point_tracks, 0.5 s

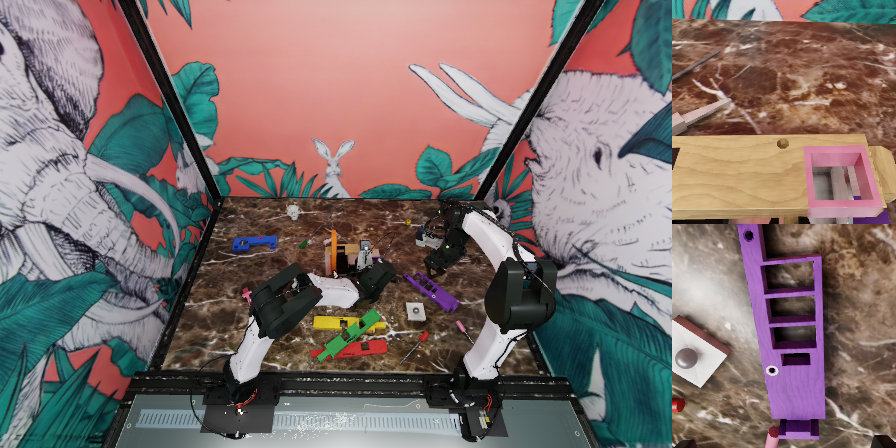R 325 144 859, -6 72 69, 79 -39 47, 77. L 87 117 933, -4 -44 90, 100 -3 3, 8. Camera 874, 1 -64 -77
0: (452.3, 244.3, 0.776)
1: (429.2, 277.1, 0.835)
2: (448.0, 262.6, 0.882)
10: (366.0, 280.0, 0.825)
11: (365.3, 258.0, 0.933)
12: (357.2, 258.2, 0.933)

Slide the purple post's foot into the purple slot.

0: (448.6, 251.0, 0.783)
1: (435.5, 287.5, 0.835)
2: (453.1, 269.3, 0.879)
10: (366.0, 280.1, 0.826)
11: (364.9, 258.0, 0.934)
12: (357.6, 258.2, 0.933)
